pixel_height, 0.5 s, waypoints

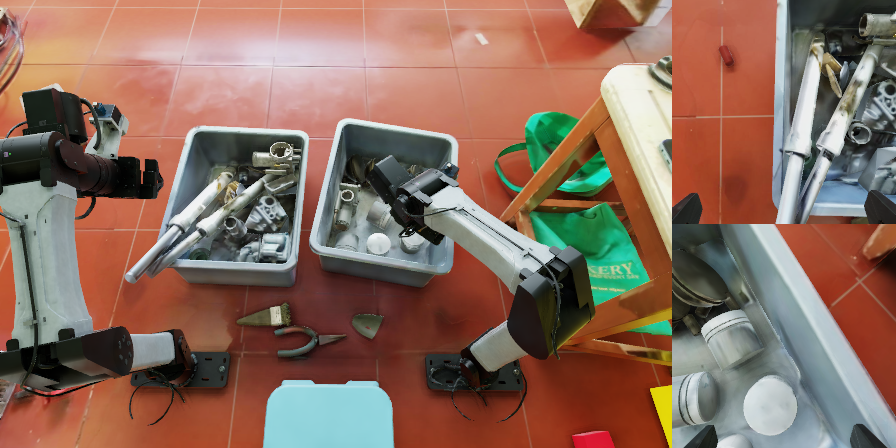R 202 750 418, 38 84 40, 76 -3 -65, 76. L -363 597 403, 0 88 47, 100 1 -1, 95. Camera 903, 1 88 47, 100 -1 0

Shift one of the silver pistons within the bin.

R418220126510527495499
